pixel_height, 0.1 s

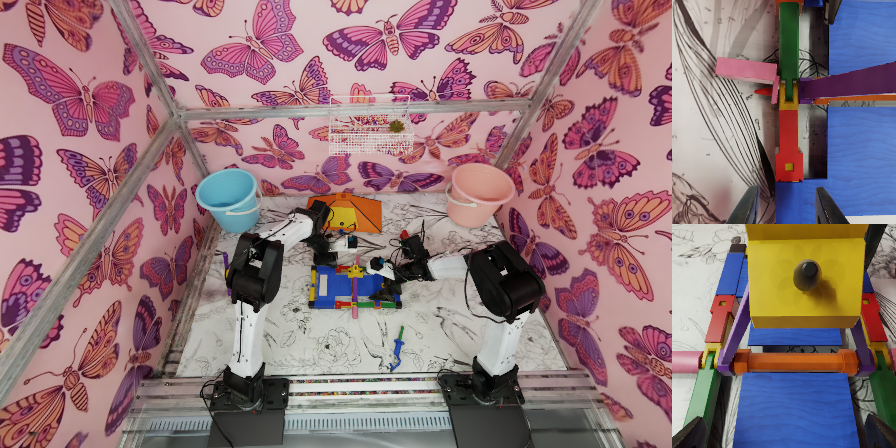R 100 835 421, -83 56 -2, -1 2 100, 89. L -19 819 498, 42 91 -4, -1 -4 -100, 32. Camera 872, -1 78 63, 100 2 0

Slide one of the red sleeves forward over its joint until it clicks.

R369284029501503499500 L335262053500500500499
